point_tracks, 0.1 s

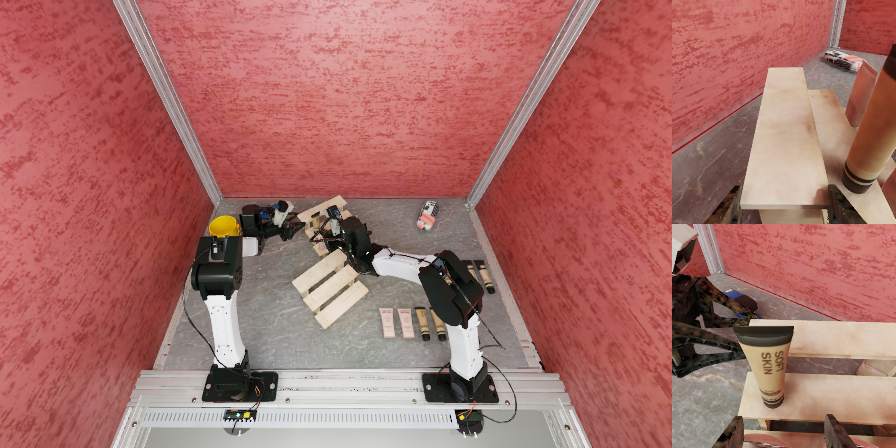R -31 13 943, -56 -36 75, 80 -46 38, 49. L -136 -16 1008, 81 -29 51, 55 66 -52, 51. Camera 894, 1 -63 -78
0: (347.4, 241.9, 0.853)
1: (319.0, 232.5, 0.930)
2: (335.2, 223.3, 0.956)
10: (269.3, 229.4, 0.948)
11: (304.2, 226.2, 0.990)
12: (295.0, 213.8, 1.027)

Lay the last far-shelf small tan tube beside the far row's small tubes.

0: (343.7, 240.3, 0.844)
1: (314.1, 228.5, 0.912)
2: (330.9, 219.1, 0.940)
10: (269.4, 229.3, 0.948)
11: (303.7, 225.3, 0.992)
12: (295.6, 214.4, 1.025)
